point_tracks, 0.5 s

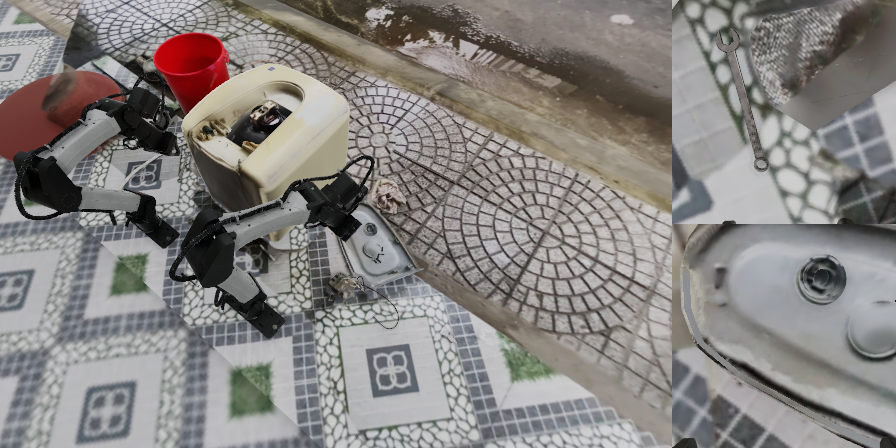R 22 -4 972, 29 18 94, 69 64 -33, 77. L -540 -239 1095, 9 20 98, 96 23 -13, 43. Camera 983, 0 -49 -87
0: (331.1, 214.0, 0.859)
1: (332.0, 212.1, 0.988)
2: (355.4, 233.4, 0.956)
10: (147.4, 134.3, 0.977)
11: (179.5, 153.0, 1.090)
12: (162.2, 149.1, 1.099)

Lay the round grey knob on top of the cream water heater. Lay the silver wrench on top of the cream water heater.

0: (342.6, 220.0, 0.923)
1: (349.1, 214.6, 1.048)
2: (368.8, 236.3, 1.011)
10: (149.6, 150.5, 1.015)
11: (178.6, 162.0, 1.135)
12: (160.4, 161.6, 1.135)
